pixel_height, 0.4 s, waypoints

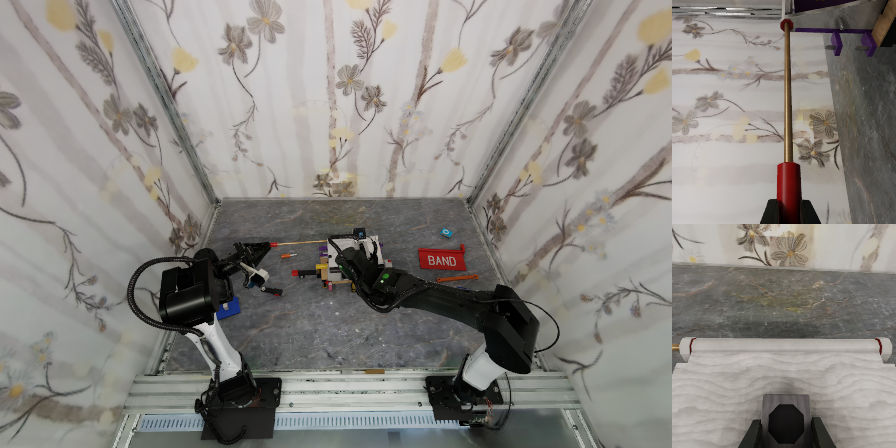R 69 709 470, -8 51 86, 100 -1 9, 27. L -217 735 511, 82 0 57, 1 100 -2, 13. Camera 893, 1 77 64, 100 -1 0

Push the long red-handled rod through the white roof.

R356254183500500500486 L270247159502499501487
